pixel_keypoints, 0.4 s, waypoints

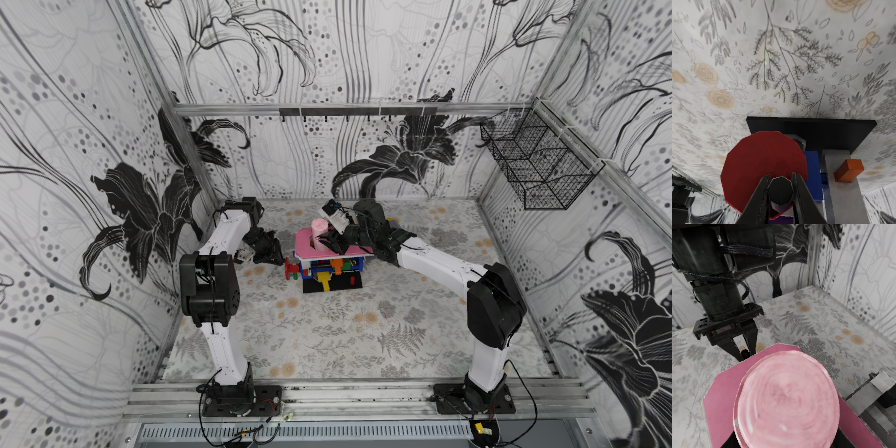R -39 29 835, -82 -2 57, 45 -64 62, 40. L -183 117 914, 40 59 70, -7 -74 67, 14. Camera 895, -1 -64 -77

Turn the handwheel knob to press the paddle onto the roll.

R522517500485518515489511485 L420529483444561471443568479
